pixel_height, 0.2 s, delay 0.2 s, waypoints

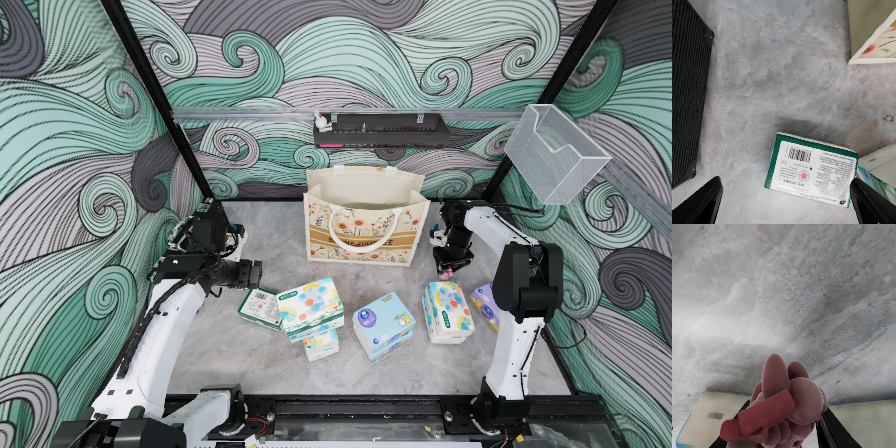R 358 745 436, 3 99 -16, 97 1 23, 46. L -244 613 353, 5 87 48, 99 0 -10, 92. Camera 802, 0 76 65, 100 0 0

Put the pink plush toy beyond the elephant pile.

R446270056501498499455 L242272187499499500502
